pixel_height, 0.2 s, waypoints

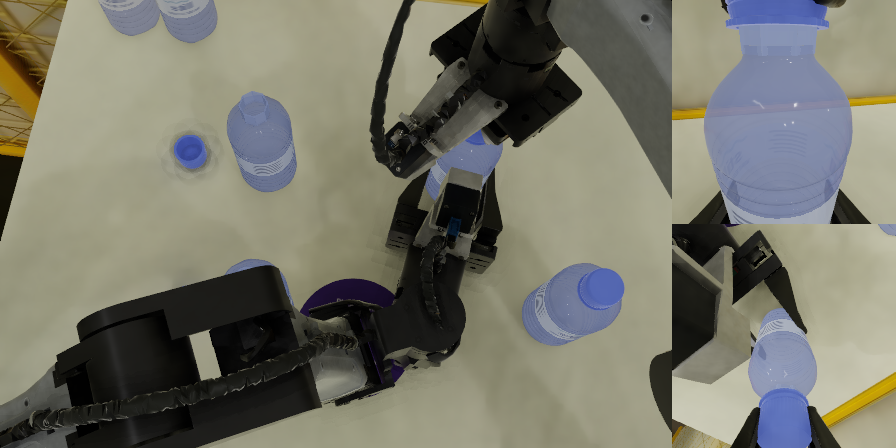R 125 540 257, 0 100 1, -61 0 79, 30. L 122 644 250, 28 0 96, 96 0 -28, 58. Camera 701, 0 96 29, 100 0 0

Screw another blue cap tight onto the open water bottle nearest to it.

R479133137494503498470 L458172057500500499461
